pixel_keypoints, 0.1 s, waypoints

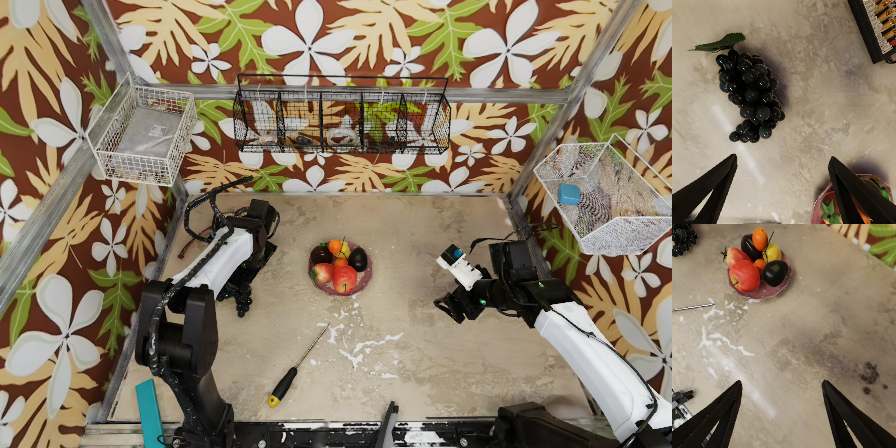R 263 159 796, -42 17 89, 73 -52 44, 83. L -223 121 897, -23 43 87, 45 -75 49, 95. Camera 885, 1 -63 -78

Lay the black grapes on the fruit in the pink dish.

R655603499598625498626582501 L406555495415550497391612487
